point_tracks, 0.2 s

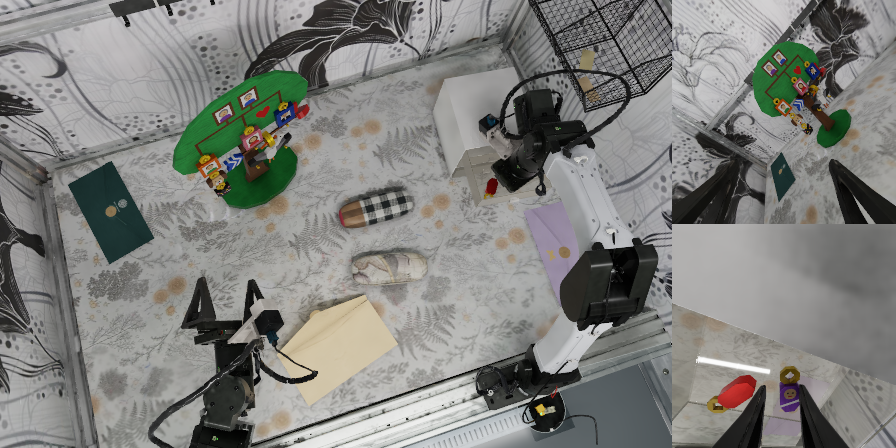R 354 -102 1063, 3 13 99, 82 -57 5, 35. L -177 103 854, -13 -95 29, 69 12 71, 91. Camera 1112, 0 -28 -96
0: (529.8, 159.0, 0.944)
1: (499.1, 181.6, 1.062)
2: (520.7, 166.3, 1.065)
10: (233.2, 362.4, 0.819)
11: (255.0, 288.3, 0.893)
12: (197.8, 286.0, 0.814)

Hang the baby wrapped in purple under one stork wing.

0: (530.4, 159.0, 0.945)
1: (500.1, 181.9, 1.062)
2: (521.7, 166.9, 1.065)
10: (233.2, 362.4, 0.819)
11: (255.2, 288.4, 0.893)
12: (197.6, 286.0, 0.814)
